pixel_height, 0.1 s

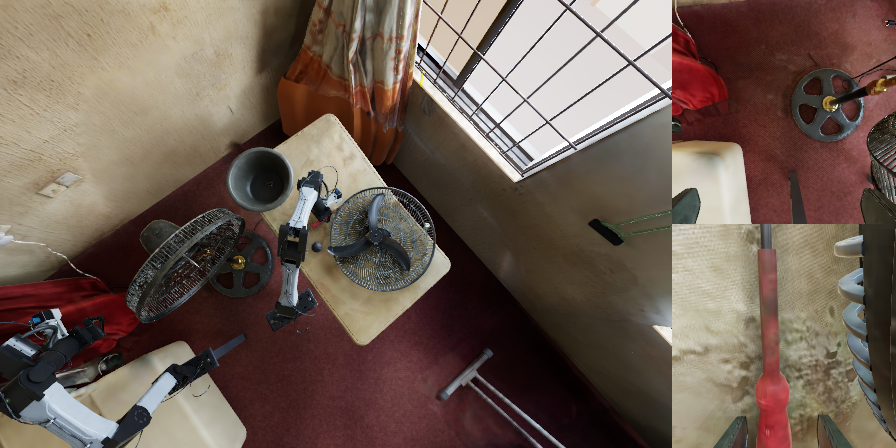R -36 1179 272, 31 91 -29, 56 -42 -72, 41. L -751 883 -143, -25 88 40, 85 1 52, 92. Camera 1201, 1 98 20, 100 -1 0

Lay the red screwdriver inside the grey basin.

R325218018499501501462
